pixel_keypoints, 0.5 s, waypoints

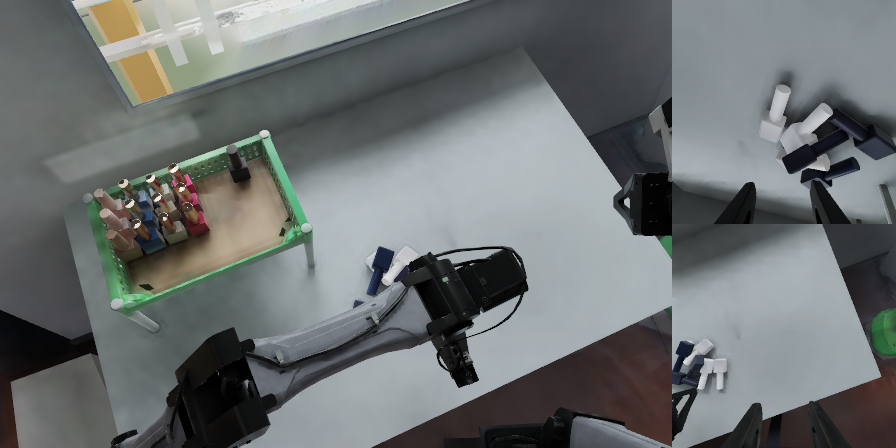R 366 -29 618, -4 -10 99, 100 -4 4, 35. L 148 120 778, 13 12 98, -92 38 7, 40. Camera 878, 0 -39 -92

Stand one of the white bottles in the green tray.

R867473500774466500822463500 L615628526586628522621619524
